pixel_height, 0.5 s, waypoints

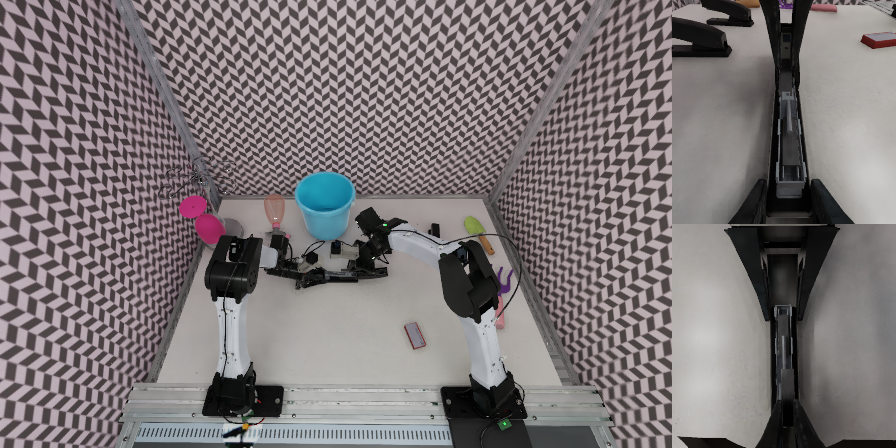R 34 821 488, -51 86 0, 2 1 100, 9. L -55 872 486, 93 38 -1, -1 -2 -100, 31. Camera 885, -1 77 64, 100 2 0

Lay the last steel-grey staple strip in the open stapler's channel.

R350270057499500499494 L324277013500500500488
